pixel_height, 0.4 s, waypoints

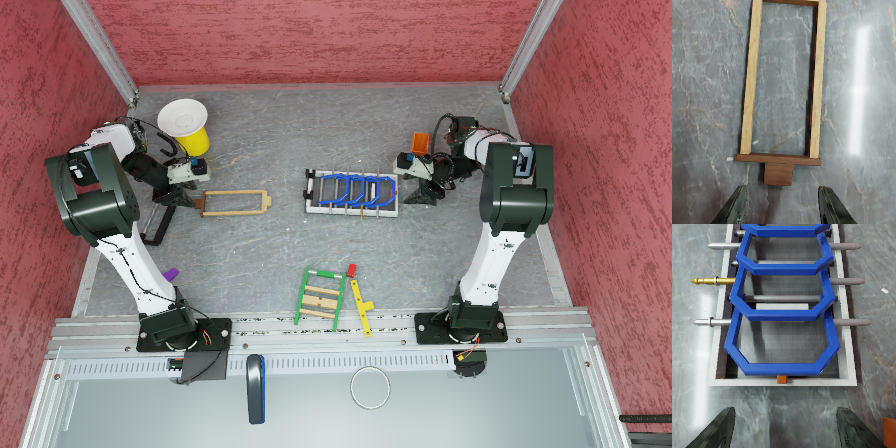R 188 869 547, -64 77 5, 6 -1 100, 71. L -358 863 523, 47 88 3, 12 -4 -99, 47. Camera 917, 0 89 46, 100 0 0

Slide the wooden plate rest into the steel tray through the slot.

R408189048499500499499 L192196048505510497501
